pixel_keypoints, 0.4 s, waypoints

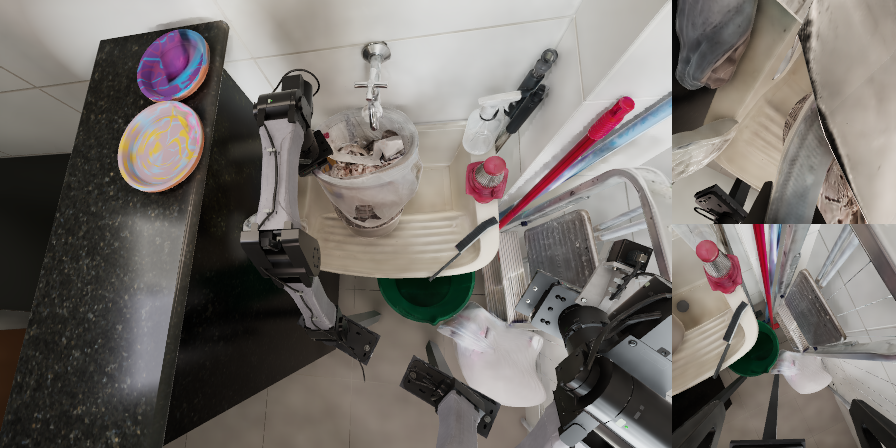R 349 108 490, 43 -21 88, 86 40 -32, 92. L -52 -132 791, 14 26 96, 86 -50 1, 17. Camera 1080, -23 -23 -95

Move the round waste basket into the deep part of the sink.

L464397476480418483473424485
